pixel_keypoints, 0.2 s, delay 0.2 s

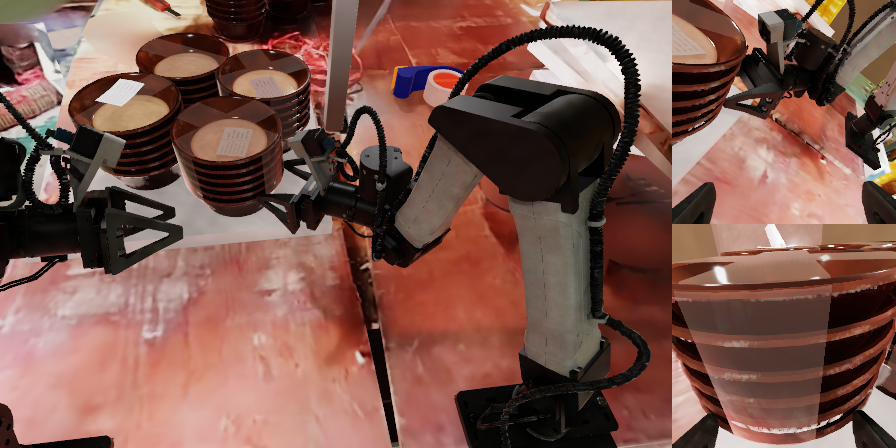R -94 -68 637, -92 -28 27, 39 -68 62, 85. L -207 -3 484, 90 -8 44, 44 27 -86, 93. Camera 554, 7 -62 -78

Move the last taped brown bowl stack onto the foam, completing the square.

R506463495423459504455404496 L217509500337516504331481496
